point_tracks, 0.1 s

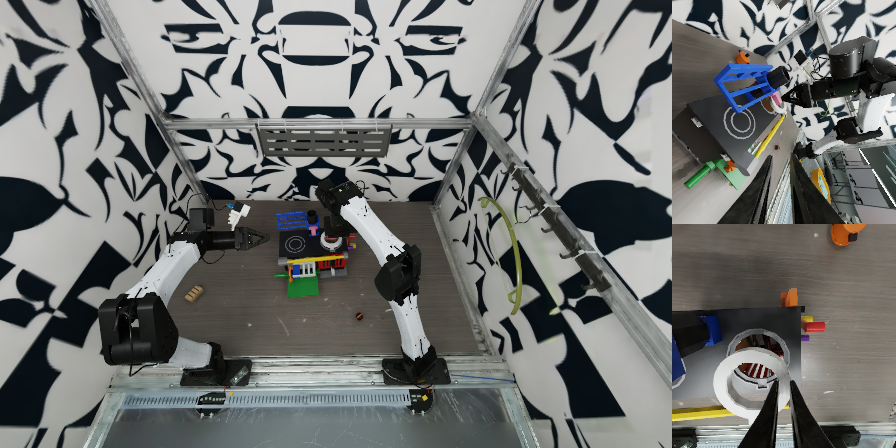R 15 39 862, 3 45 89, 100 -9 2, 12. L -223 44 776, 92 -3 38, 37 -15 -92, 21. Camera 891, 1 -63 -77
0: (339.9, 219.3, 0.755)
1: (335.7, 235.7, 0.862)
2: (344.9, 234.9, 0.862)
10: (222.9, 240.3, 0.730)
11: (265.6, 237.4, 0.757)
12: (264.2, 238.7, 0.795)

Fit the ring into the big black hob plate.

0: (341.4, 216.8, 0.754)
1: (336.7, 232.4, 0.862)
2: (342.3, 231.8, 0.864)
10: (222.9, 240.3, 0.730)
11: (265.6, 237.4, 0.756)
12: (264.2, 238.7, 0.795)
